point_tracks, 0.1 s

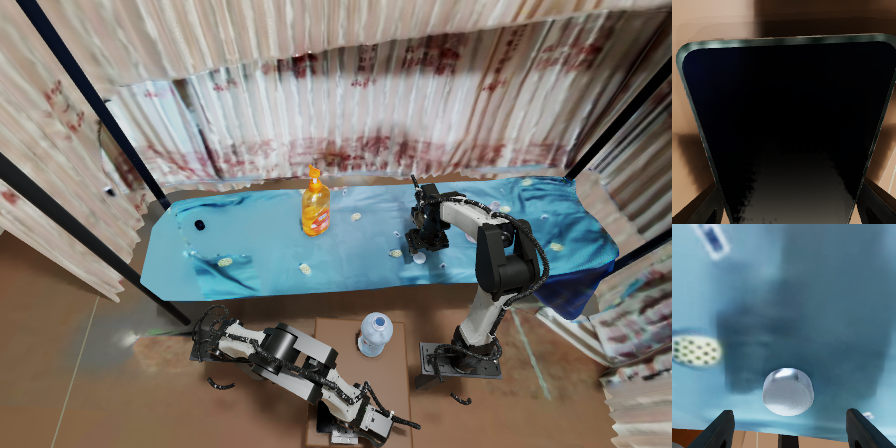R 269 83 1022, -2 55 83, 98 -16 13, 69. L 20 539 910, -8 58 81, -4 81 -58, 80. Camera 1385, 2 -55 -83
0: (431.8, 230.0, 0.922)
1: (408.2, 252.9, 1.016)
2: (435.1, 248.1, 1.028)
10: (347.7, 411.8, 0.813)
11: (342.6, 438.1, 0.881)
12: (343.7, 396.5, 0.940)

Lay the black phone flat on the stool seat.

0: (430.2, 233.7, 0.936)
1: (406.6, 255.5, 1.032)
2: (433.3, 250.4, 1.044)
10: (347.0, 411.7, 0.817)
11: (342.7, 429.3, 0.896)
12: (343.4, 404.5, 0.932)
